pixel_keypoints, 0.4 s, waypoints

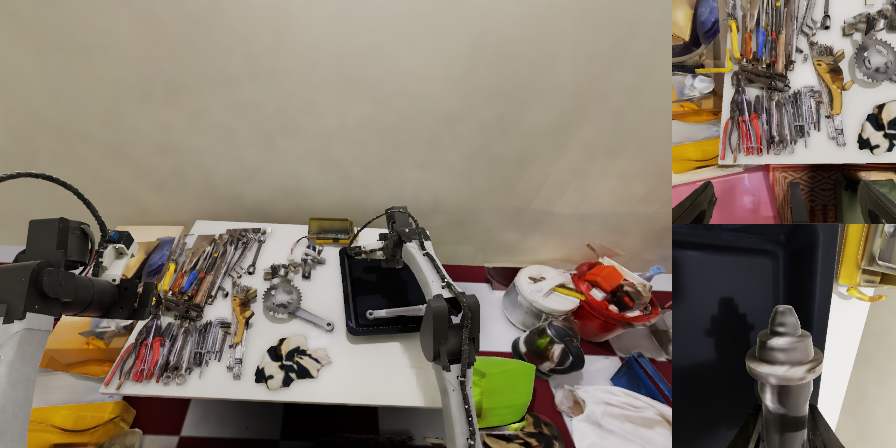R 147 95 1016, -14 24 96, -6 -97 23, 30. L -383 143 606, -2 28 96, 100 5 0, 93. Camera 858, 4 -70 -71

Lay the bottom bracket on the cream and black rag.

R549521446536532459535522449 L252607500
